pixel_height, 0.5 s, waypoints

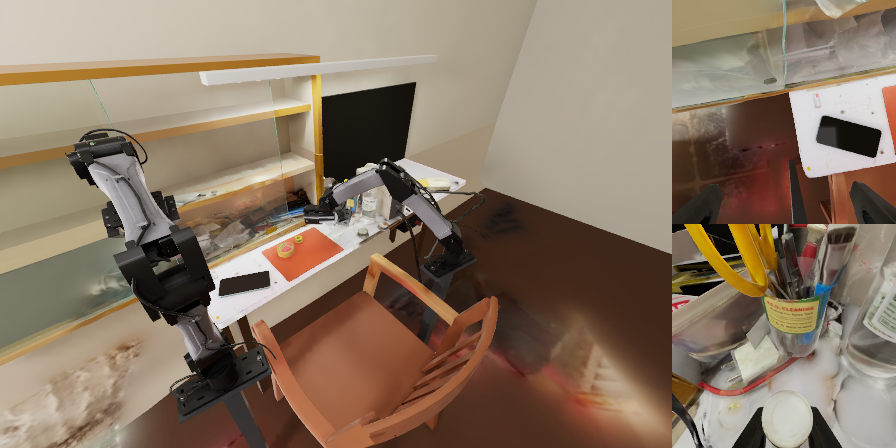R 31 634 955, 27 48 84, 94 7 -34, 29. L -446 383 521, -25 88 41, 86 0 51, 90. Camera 689, 0 58 81, 100 0 0

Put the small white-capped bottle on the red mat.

R326215082505451499489 L152227307500500500501
